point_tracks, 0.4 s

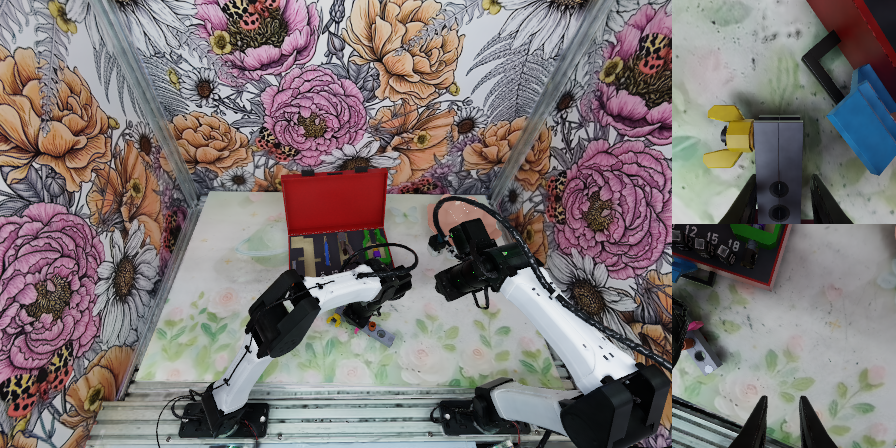R 266 155 785, -15 37 92, 91 -32 27, 24. L 50 256 892, -23 52 82, 56 -63 55, 38. Camera 881, 1 -65 -76
0: (469.6, 276.2, 0.675)
1: (436.4, 290.0, 0.779)
2: (451.0, 283.4, 0.791)
10: (366.9, 301.6, 0.793)
11: (359.0, 307.3, 0.908)
12: (348.2, 323.4, 0.876)

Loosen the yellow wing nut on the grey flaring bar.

0: (469.6, 276.1, 0.675)
1: (436.5, 290.0, 0.779)
2: (450.9, 283.4, 0.791)
10: (366.7, 301.6, 0.791)
11: (359.0, 307.4, 0.905)
12: (348.4, 323.3, 0.875)
